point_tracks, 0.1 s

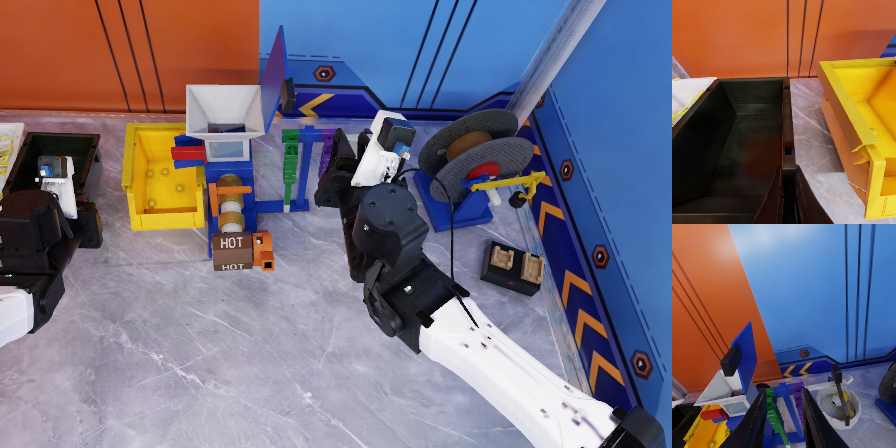R 19 -110 661, -13 -85 51, 92 9 39, 31. L -416 -37 817, -12 -53 84, 99 2 16, 10. Camera 847, 14 -50 -85
0: (365.4, 217.3, 0.600)
1: (333.0, 137.2, 0.651)
2: (368.1, 143.3, 0.670)
10: (54.8, 242.3, 0.716)
11: (90.2, 201.3, 0.819)
12: (70.2, 200.7, 0.815)

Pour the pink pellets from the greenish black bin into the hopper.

0: (365.4, 217.2, 0.599)
1: (332.8, 137.1, 0.650)
2: (368.3, 143.3, 0.670)
10: (59.8, 244.8, 0.728)
11: (92.5, 198.3, 0.824)
12: (79.6, 197.4, 0.821)
